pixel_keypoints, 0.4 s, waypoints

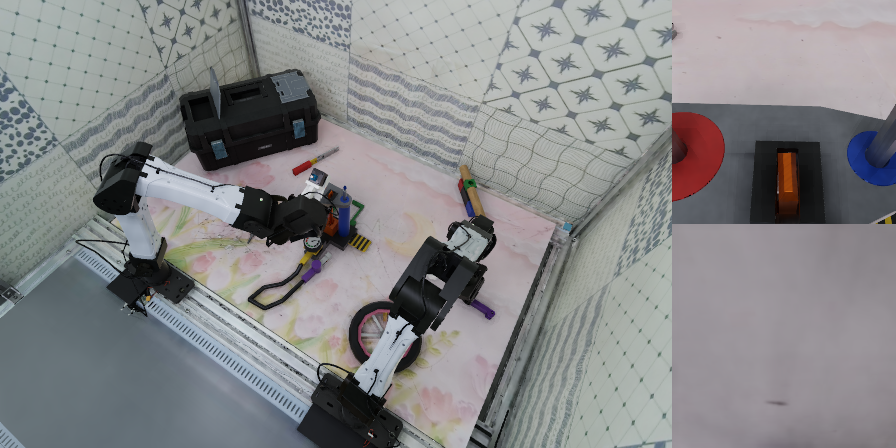R 338 189 1008, 30 70 65, 61 -67 43, 12. L -32 -45 971, 47 -32 82, 84 46 -30, 30. Camera 964, 0 -55 -84

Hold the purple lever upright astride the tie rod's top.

R627566500630614502633605497 L459501517489484522483478513
